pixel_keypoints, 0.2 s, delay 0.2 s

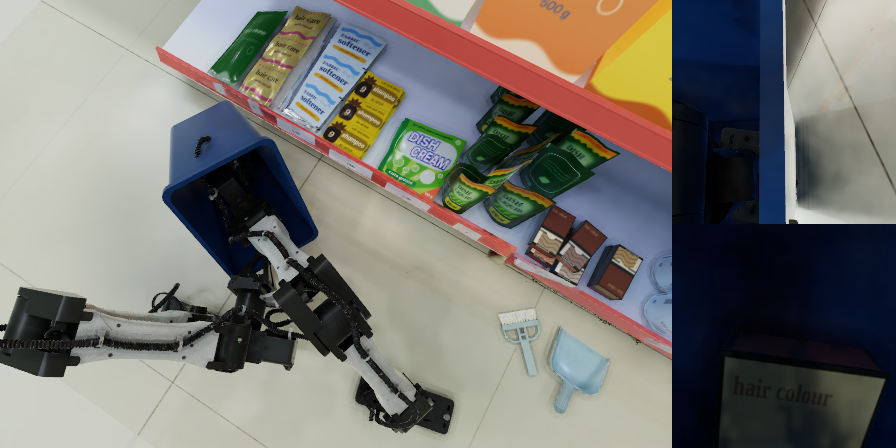R -260 -150 860, -43 -66 62, 90 -39 21, 49. L -145 65 752, 14 -86 49, 16 51 84, 6. Camera 861, 0 -23 -97

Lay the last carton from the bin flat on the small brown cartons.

R405462464386418475397410462 L413635500430551496427545504
